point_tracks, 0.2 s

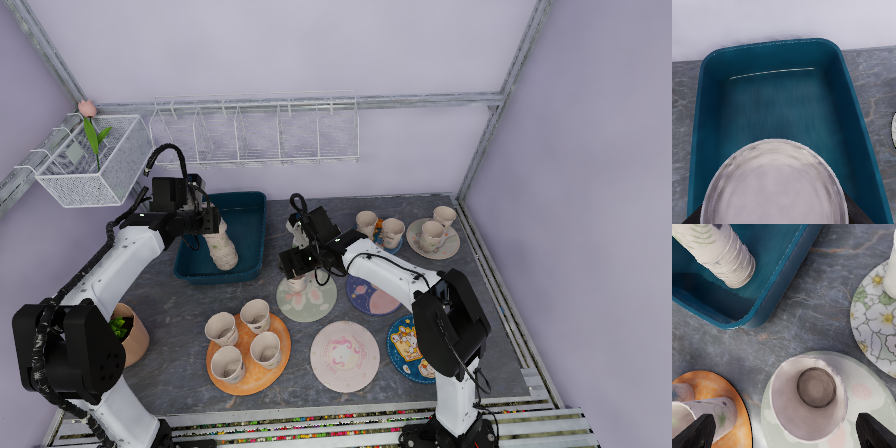R -108 99 809, -56 23 80, 76 -24 60, 87. L -349 -15 826, 0 -9 100, 100 0 0, 60. Camera 818, 0 -66 -76
0: (318.8, 254.4, 0.713)
1: (277.8, 267.9, 0.776)
2: (311.8, 255.2, 0.841)
10: (185.1, 222.1, 0.706)
11: (221.9, 218.4, 0.825)
12: (192.5, 218.4, 0.826)

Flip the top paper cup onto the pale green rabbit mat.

0: (328.9, 250.2, 0.690)
1: (276.1, 254.0, 0.727)
2: (310.3, 251.7, 0.811)
10: (180.8, 209.6, 0.653)
11: (223.2, 201.1, 0.765)
12: (198.6, 205.6, 0.776)
